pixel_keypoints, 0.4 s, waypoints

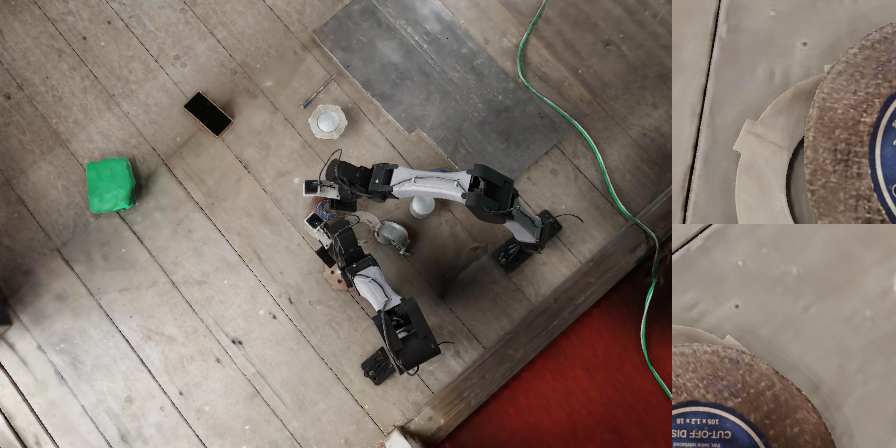R -22 -69 1462, -55 16 82, -1 -98 19, 44. L -35 32 1469, -45 -31 84, 71 -70 11, 0. Camera 1461, 0 -17 -98

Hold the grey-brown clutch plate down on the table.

R515447507490475508491445507 L508544504491519506486526505
